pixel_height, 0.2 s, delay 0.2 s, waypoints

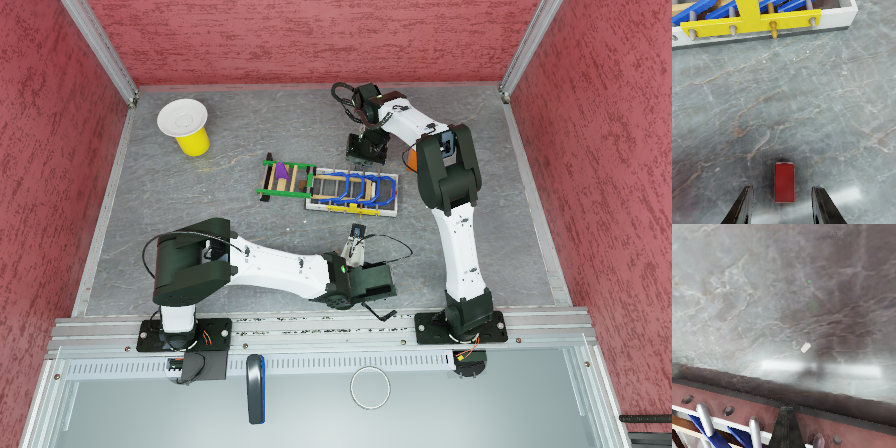R 61 887 628, -26 97 3, 96 26 -10, 0. L 41 864 336, 14 78 61, 97 0 -23, 38. Camera 917, 0 89 46, 100 0 0

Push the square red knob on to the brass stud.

R357167029500499499500 L353269028502500500501
